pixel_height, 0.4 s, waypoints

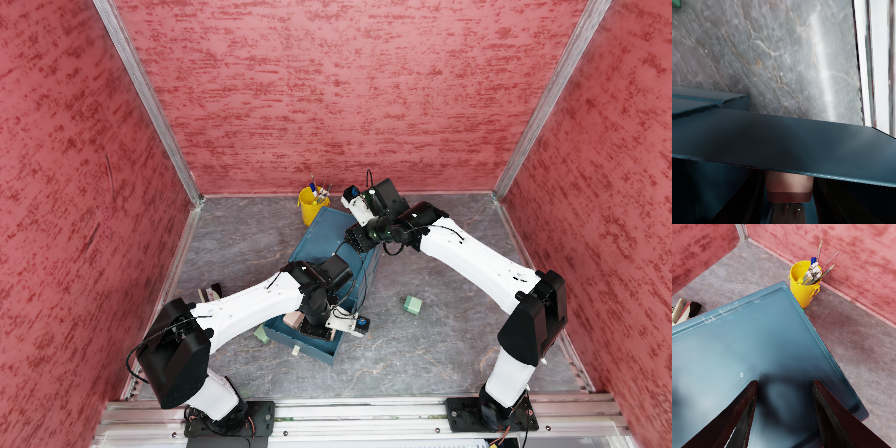R 51 645 513, -41 76 50, 77 -1 64, 54. L -26 779 317, 17 98 0, -28 5 -96, 40. Camera 880, 0 76 65, 100 0 0

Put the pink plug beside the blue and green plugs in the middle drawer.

R360243209491500493501 L327329103500500499460
